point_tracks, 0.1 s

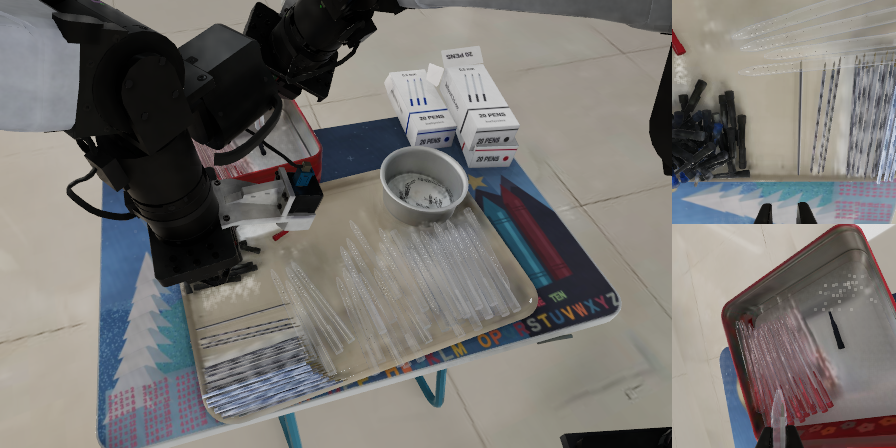R -92 -165 566, -54 17 83, 82 35 46, 9. L -121 46 468, 4 57 82, 32 77 -55, 15. Camera 491, 4 -63 -78
0: (308.4, 35.7, 0.467)
1: (248.5, 79.8, 0.559)
2: (269.8, 91.3, 0.572)
10: (175.5, 195.6, 0.369)
11: (217.6, 285.1, 0.459)
12: (211.1, 255.7, 0.478)

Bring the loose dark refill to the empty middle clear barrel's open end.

0: (292.8, 47.1, 0.487)
1: (252.3, 89.8, 0.590)
2: (267.7, 93.0, 0.599)
10: (166.5, 208.3, 0.366)
11: (203.6, 302.9, 0.450)
12: (198.0, 273.3, 0.470)
